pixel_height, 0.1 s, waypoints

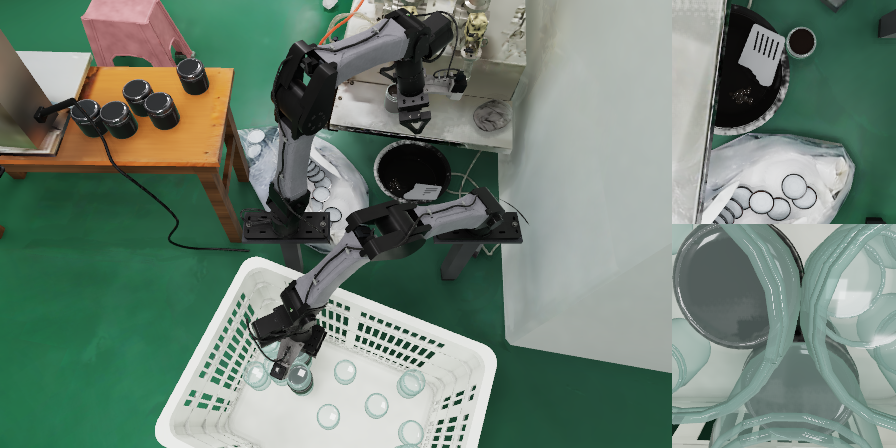R -88 1122 242, -5 99 -14, -91 2 41, 66. L 187 821 709, 26 97 -1, -1 -1 -100, 91. Camera 1302, 0 89 46, 100 0 0

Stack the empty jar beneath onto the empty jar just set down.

R297346183498501503495 L416114481499499501501
